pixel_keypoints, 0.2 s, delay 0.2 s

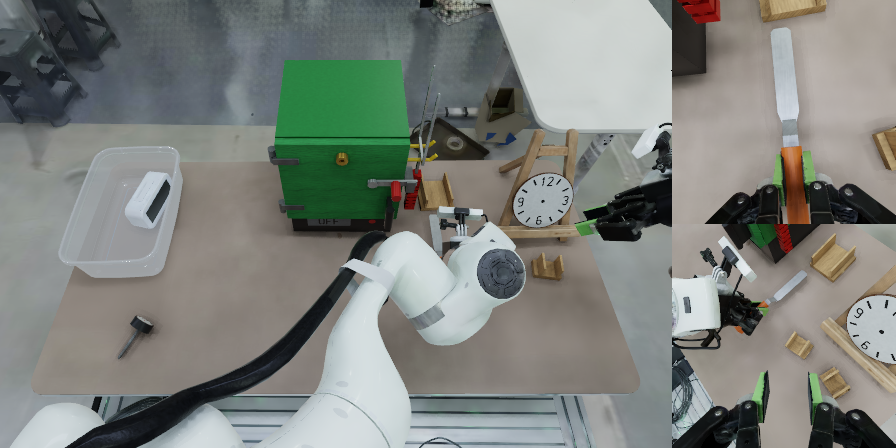R 428 -4 725, -50 20 84, 66 -54 52, 39. L 230 91 920, 2 6 100, 100 0 -2, 18. Camera 867, -1 -56 -83

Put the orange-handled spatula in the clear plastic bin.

R832471500745512498758482502 L618578486608573488598573488
